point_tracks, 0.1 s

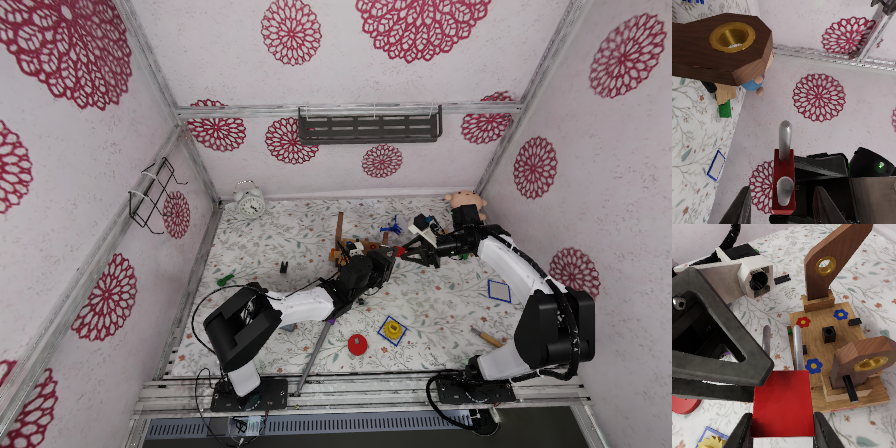R 205 83 810, -85 20 49, 28 -61 74, 32. L 165 91 806, 72 -42 56, 5 -77 -64, 36. Camera 891, -1 -64 -77
0: (449.2, 245.5, 0.751)
1: (405.2, 258.6, 0.791)
2: (407.0, 246.3, 0.830)
10: (365.6, 277.2, 0.739)
11: (394.5, 248.6, 0.788)
12: (391.1, 262.2, 0.823)

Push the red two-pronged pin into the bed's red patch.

0: (449.2, 245.4, 0.751)
1: (405.8, 254.6, 0.803)
2: (406.4, 249.9, 0.818)
10: (361.2, 280.3, 0.729)
11: (390.7, 250.9, 0.778)
12: (387.4, 264.5, 0.814)
